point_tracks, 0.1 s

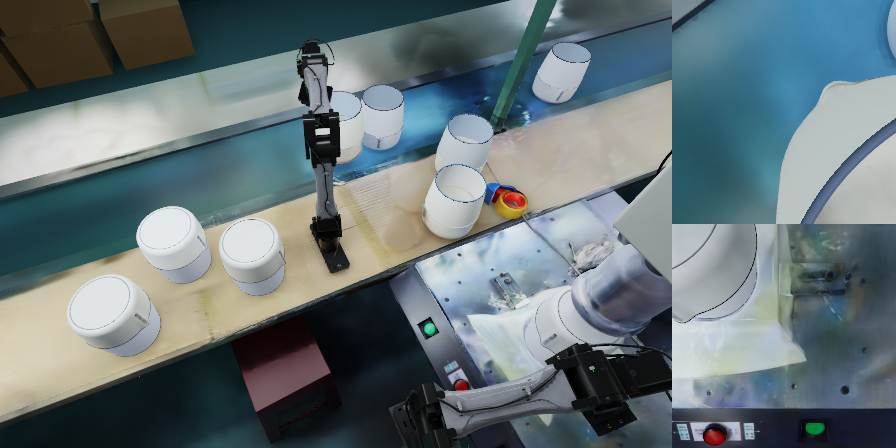R 476 312 748, 46 36 81, 38 75 -55, 92. L -64 -402 1343, 2 18 98, 98 20 -5, 7. Camera 1816, -1 -58 -82
0: (590.6, 386.7, 0.651)
1: (566.0, 360.6, 0.779)
2: (608.7, 418.3, 0.717)
10: (314.9, 87.7, 1.225)
11: (321.1, 106.8, 1.342)
12: (313.5, 105.4, 1.344)

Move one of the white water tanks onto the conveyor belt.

10: (308.5, 87.0, 1.253)
11: (312.3, 106.6, 1.370)
12: (306.6, 105.9, 1.370)
